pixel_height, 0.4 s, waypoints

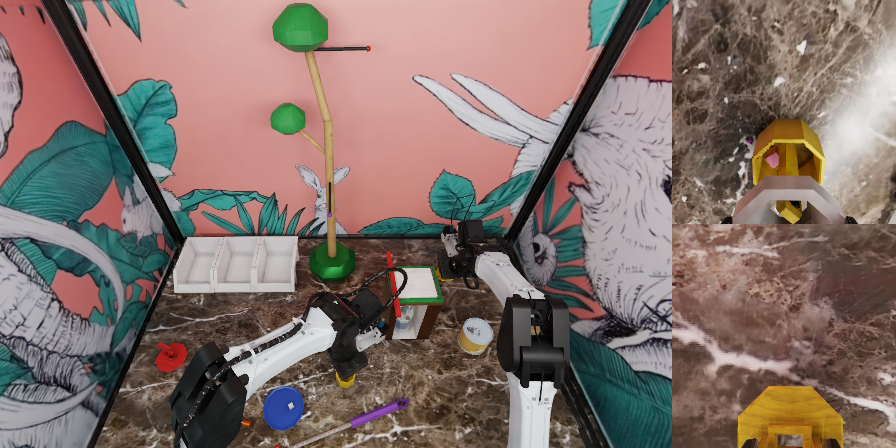R 325 815 610, -6 87 49, 99 -1 12, 29. L 14 792 319, 8 100 5, 51 0 -86, 45. Camera 882, -1 71 70, 100 1 0

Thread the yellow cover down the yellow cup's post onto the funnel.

R447269067500500500471 L346361107503500498455
